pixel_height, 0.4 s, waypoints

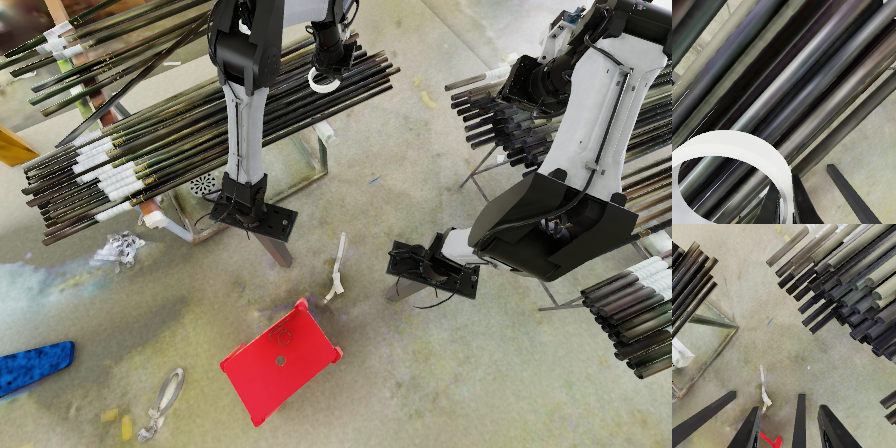R 334 455 415, -1 88 47, 94 17 -30, 42. L 8 647 666, 17 97 16, 96 -13 -26, 10. Camera 712, 0 94 34, 100 0 0

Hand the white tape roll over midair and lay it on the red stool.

R475096226518499530499 L353080090495497467490
